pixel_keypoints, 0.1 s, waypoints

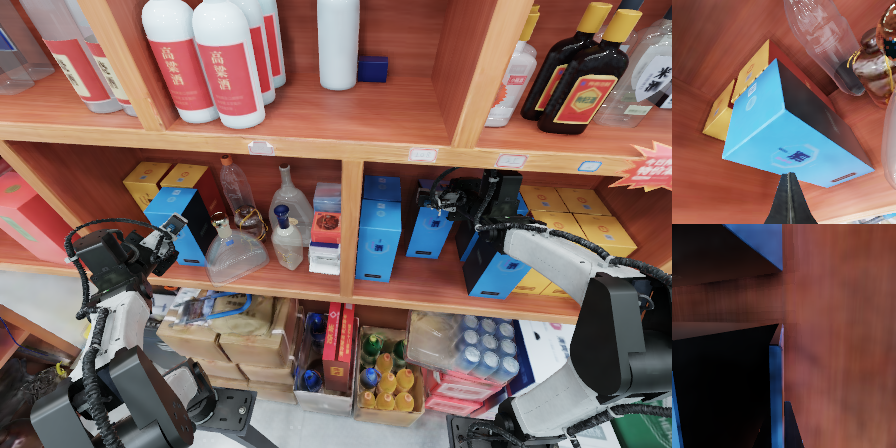R 279 -92 748, -22 -44 87, 5 -90 -44, 4. L -404 24 690, -5 -49 87, 69 62 38, 0. Camera 734, 0 -68 -73

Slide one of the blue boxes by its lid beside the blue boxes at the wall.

R621456481590427467592418470 L302561499334520499327512499
